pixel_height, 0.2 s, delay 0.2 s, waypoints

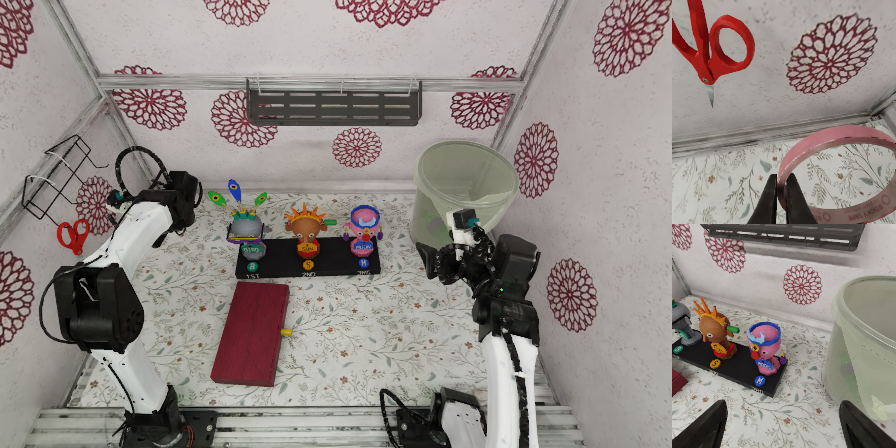R 222 576 433, -38 32 87, 91 0 40, 81. L -492 668 535, -82 53 21, 20 -6 98, 5. Camera 887, 1 77 64, 100 -1 0

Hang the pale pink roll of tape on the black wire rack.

R438242310500500500499 L119205277521500544495
